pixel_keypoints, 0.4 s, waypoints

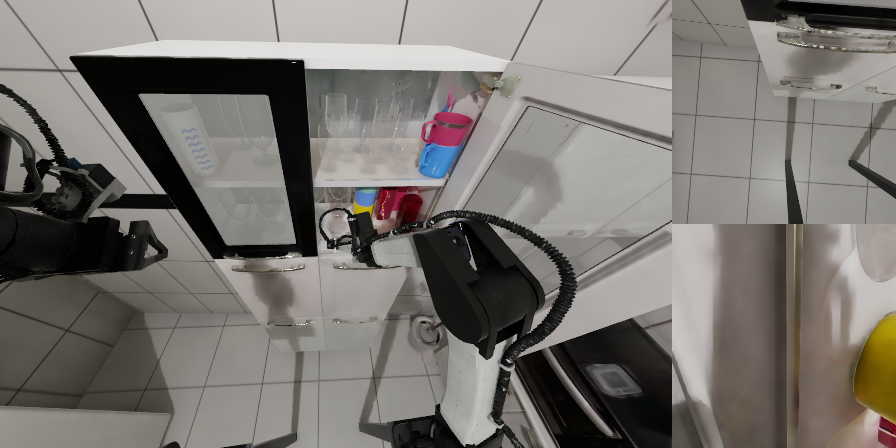R 89 70 713, 5 1 100, 4 -100 1, 15. L -330 50 321, -6 28 96, 99 -8 8, 94. Camera 582, 2 -70 -72

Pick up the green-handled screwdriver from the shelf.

R527533507524538506525518506 L185524500
